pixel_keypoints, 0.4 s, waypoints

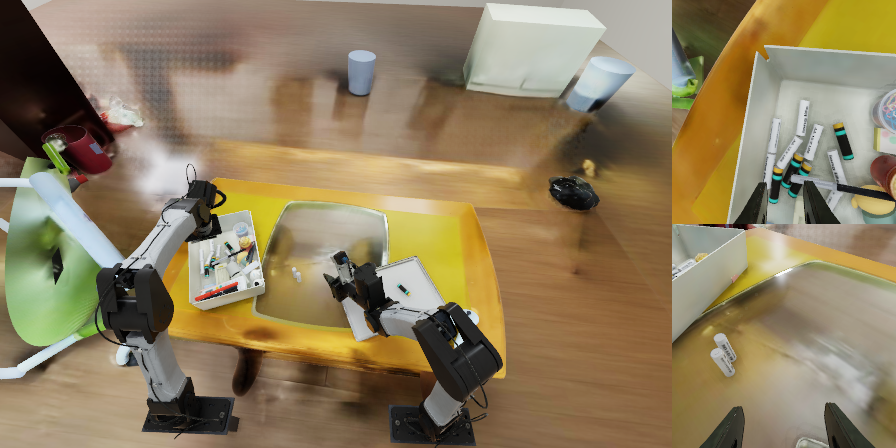R -9 149 888, -58 -33 74, 78 -47 41, 53. L -425 33 904, -39 26 88, 86 -24 45, 25. Camera 887, 2 -62 -79

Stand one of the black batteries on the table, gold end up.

R585602478548590493559575485 L366501500373514498362517502
